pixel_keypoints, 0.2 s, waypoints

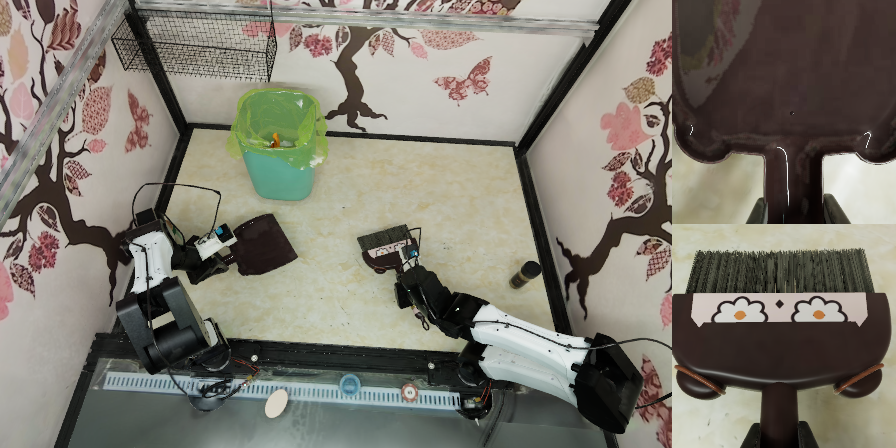R 170 133 970, -24 -27 93, 95 -26 17, 21. L -291 100 961, 47 20 86, 50 74 -45, 29. Camera 983, 2 -51 -86

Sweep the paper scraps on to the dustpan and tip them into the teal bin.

R588610500563579502570577498 L347550521385565527383555513
